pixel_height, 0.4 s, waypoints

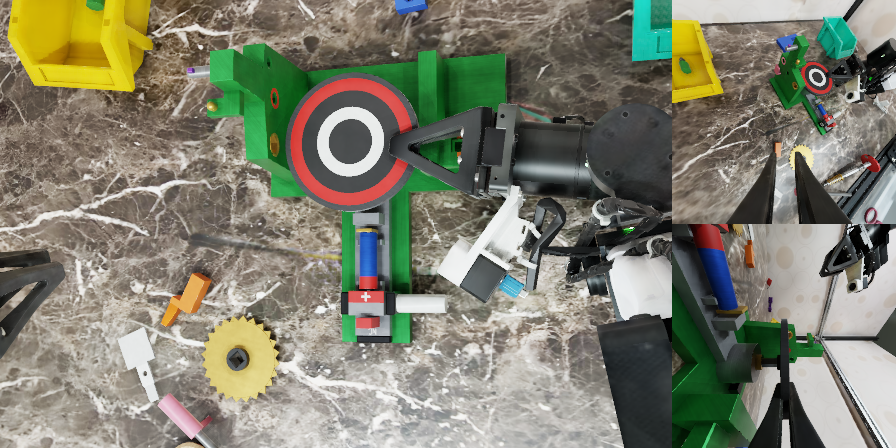R -139 606 108, -99 -1 13, 0 -100 -2, 7. L -406 491 8, 52 71 48, 83 -27 -49, 20. Camera 692, -31 95 8, 95 32 0

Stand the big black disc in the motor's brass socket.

R412151073498500500493 L038271201499500500499
